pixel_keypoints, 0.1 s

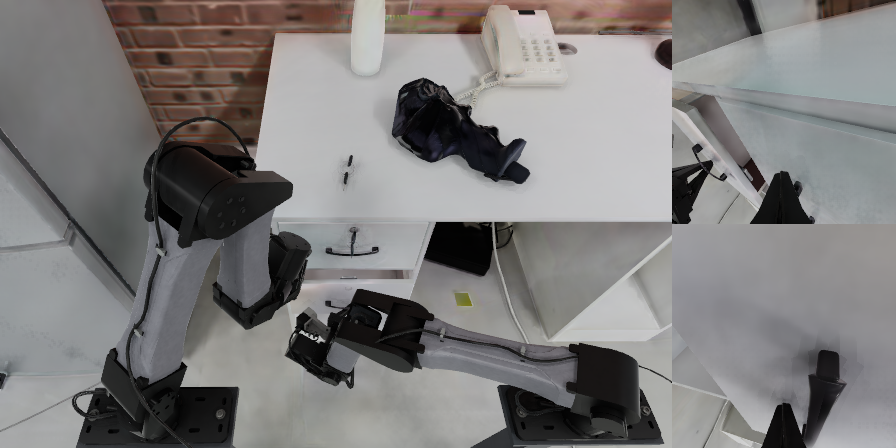R 36 215 1016, 30 -58 76, 3 -79 -61, 0. L -83 67 832, 15 -25 96, 22 -94 -28, 0. Camera 1002, 1 -60 -80

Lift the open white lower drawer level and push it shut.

R501655508518603502519595501 L444581500461542500459555500
